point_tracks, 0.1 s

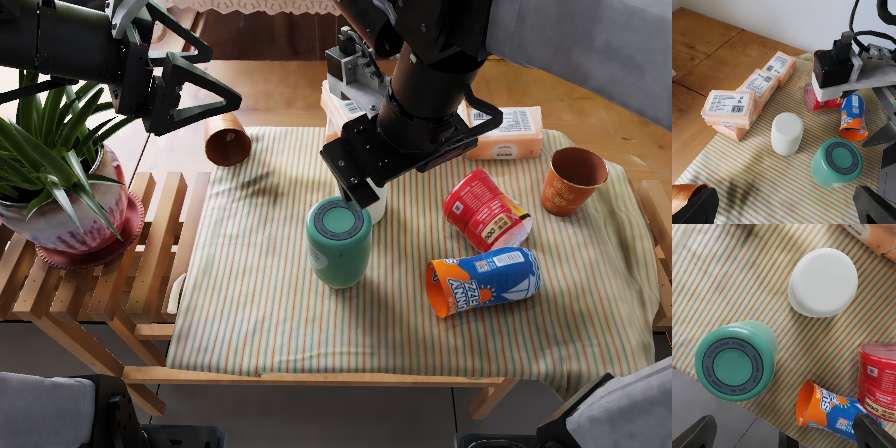R 53 -48 497, -12 40 91, 83 -46 31, 92. L -119 -145 454, 80 1 60, 43 69 -59, 91. Camera 562, -2 -59 -81
0: (418.7, 107.3, 0.388)
1: (342.4, 201.7, 0.480)
2: (427.5, 156.4, 0.514)
10: (70.4, 42.8, 0.382)
11: (229.4, 104.2, 0.422)
12: (197.8, 46.1, 0.487)

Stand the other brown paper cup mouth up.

0: (463.1, 62.3, 0.364)
1: (367.6, 161.1, 0.459)
2: (459.2, 123.1, 0.492)
10: (77.5, 48.2, 0.388)
11: (235.2, 96.2, 0.444)
12: (185.5, 39.3, 0.498)
